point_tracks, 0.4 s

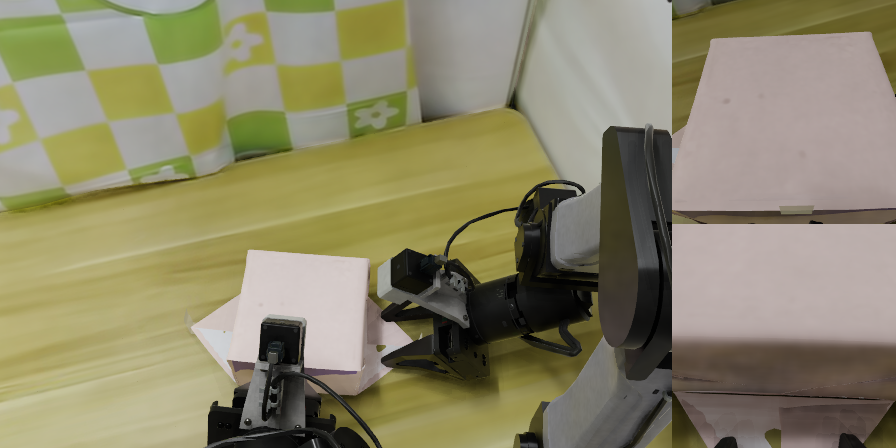R 59 114 789, -83 29 48, 5 -81 58, 48. L -47 146 707, 7 -42 91, 99 11 -3, 24. Camera 726, 0 -57 -82
0: (504.1, 308.3, 0.731)
1: (393.8, 367.2, 0.769)
2: (394.3, 307.3, 0.808)
10: (264.3, 478.4, 0.598)
11: (308.6, 386.9, 0.706)
12: (260.2, 381.3, 0.707)

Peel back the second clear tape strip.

0: (505.7, 313.6, 0.732)
1: (400.6, 377.7, 0.773)
2: (399.7, 317.8, 0.814)
10: (267.1, 470.9, 0.599)
11: (312.5, 379.0, 0.706)
12: (264.3, 373.5, 0.708)
